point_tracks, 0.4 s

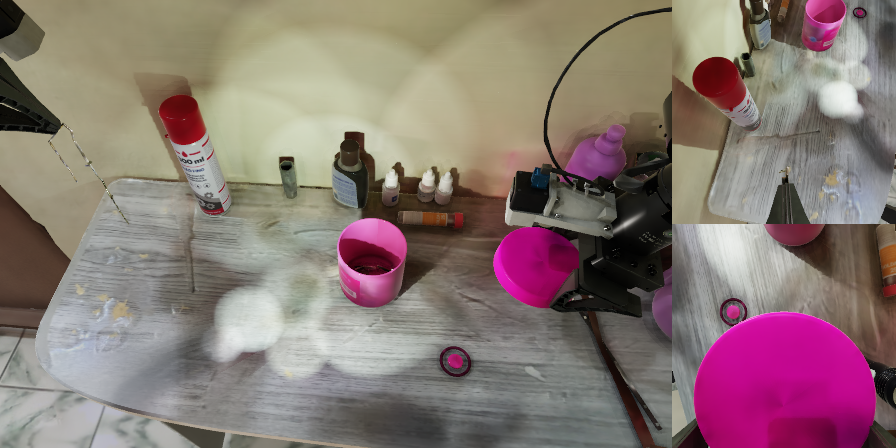R 242 47 507, -32 48 81, 27 -78 57, 88. L -307 -106 502, 70 34 63, 12 81 -58, 1. Camera 595, -4 -57 -82
0: (660.5, 210.5, 0.409)
1: (562.1, 311.8, 0.476)
2: (561.9, 228.2, 0.537)
10: (-97.0, 60.3, 0.427)
11: (44.6, 130.7, 0.496)
12: (49.3, 116.8, 0.508)

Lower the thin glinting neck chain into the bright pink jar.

0: (660.4, 210.7, 0.409)
1: (562.0, 294.8, 0.487)
2: (561.8, 242.5, 0.526)
10: (-99.7, 34.0, 0.387)
11: (62.2, 98.9, 0.451)
12: (65.2, 85.5, 0.462)
